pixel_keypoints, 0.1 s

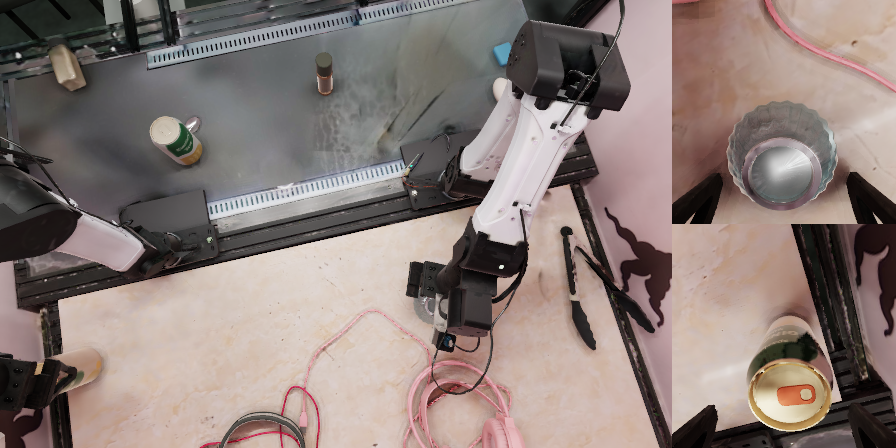R -487 247 597, 2 28 96, -99 -11 6, 93. L 199 143 725, -6 42 90, -98 -21 3, 93. Camera 761, 0 -16 -99

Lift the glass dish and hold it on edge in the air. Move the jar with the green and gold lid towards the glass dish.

R144743526239739521173726516 L619588508569609502625627502
